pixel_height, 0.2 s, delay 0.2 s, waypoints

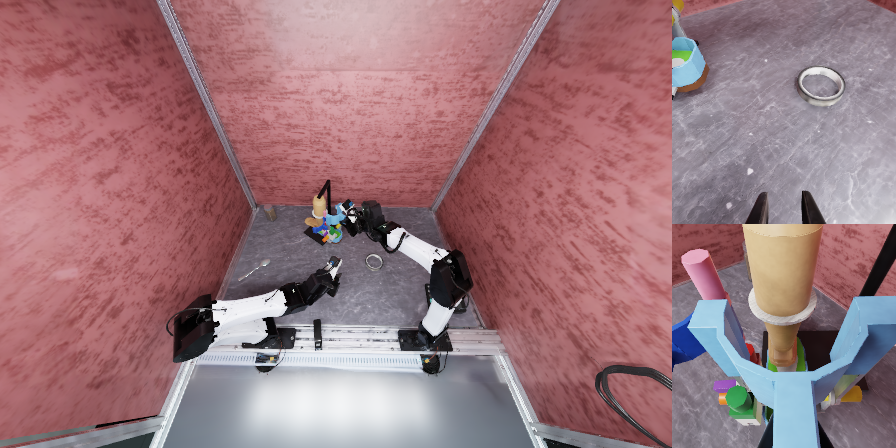R 39 645 556, -68 48 55, 62 -3 79, 14. L 13 726 340, 53 52 68, 80 -4 -60, 20. Camera 873, 1 77 64, 100 -1 0

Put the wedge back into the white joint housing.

R340220232498499500486 L337274147500500500501
